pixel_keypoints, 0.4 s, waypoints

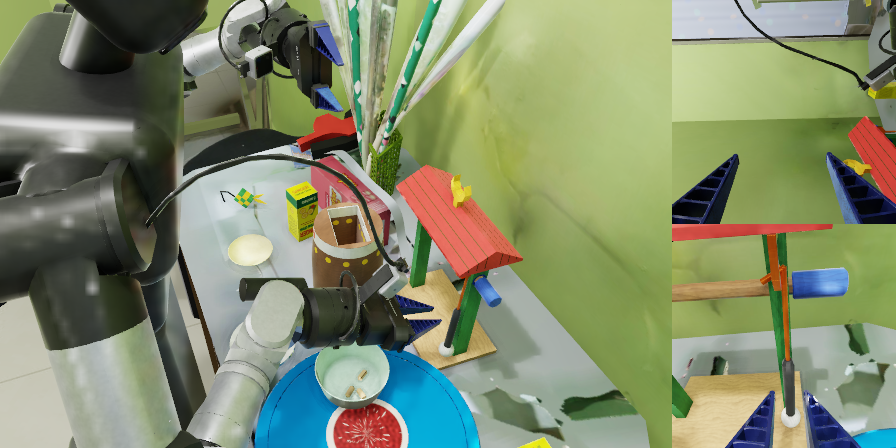R 159 150 884, 91 -1 42, 33 65 -68, 26. L 2 -211 819, 36 62 -69, 0 74 67, 75. Camera 851, 0 -75 -67

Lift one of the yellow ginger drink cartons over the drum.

R521643485581619484592647488 L476247500501337501502248498
